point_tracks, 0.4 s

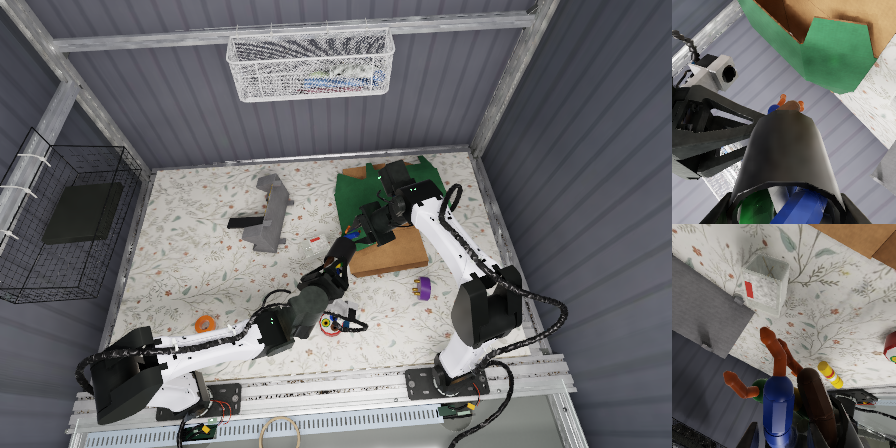R 46 29 881, -64 38 67, 42 90 -11, 27. L -3 96 839, 40 -62 68, -66 32 68, 57. Camera 962, -1 -51 -86
0: (389.9, 217.0, 0.801)
1: (350.4, 227.2, 0.884)
2: (358.4, 244.2, 0.879)
10: (312.3, 302.9, 0.758)
11: (324.4, 267.9, 0.865)
12: (345.7, 260.2, 0.813)

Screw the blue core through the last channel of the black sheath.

0: (391.2, 211.4, 0.798)
1: (351.2, 218.0, 0.883)
2: (357.9, 235.5, 0.880)
10: (311.5, 301.2, 0.751)
11: (329.2, 262.5, 0.841)
12: (338.3, 258.2, 0.815)
